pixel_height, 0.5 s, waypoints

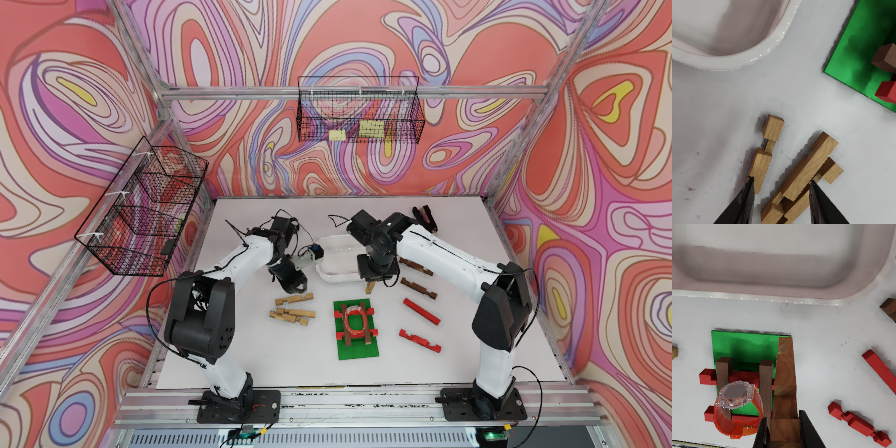R 105 731 410, -6 99 10, 99 4 14, 16. L -108 792 417, 34 94 0, 51 -19 -84, 33. Camera 885, 0 77 64, 100 0 0

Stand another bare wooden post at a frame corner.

R374285127488505494484 L293289063522533502501
